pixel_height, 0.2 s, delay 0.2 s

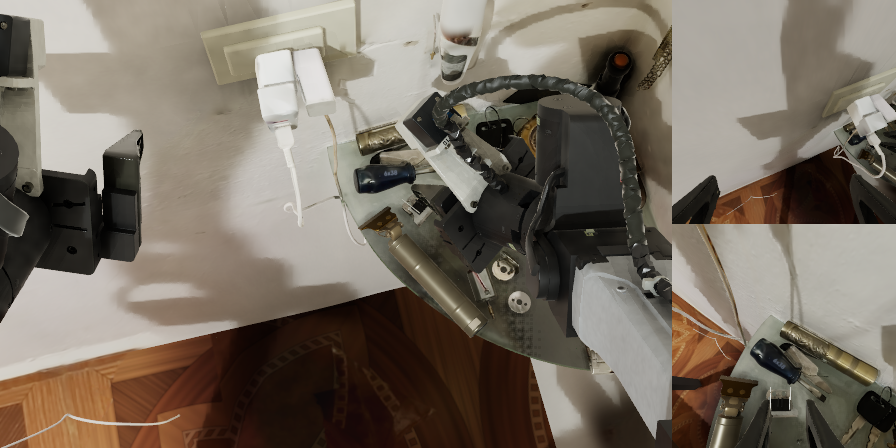R 87 745 313, -52 67 53, 66 -7 75, 27. L -173 512 245, 10 57 82, 99 3 -14, 93. Camera 807, 0 94 34, 100 0 0

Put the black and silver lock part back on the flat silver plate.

R457189079505499501499 L057138295
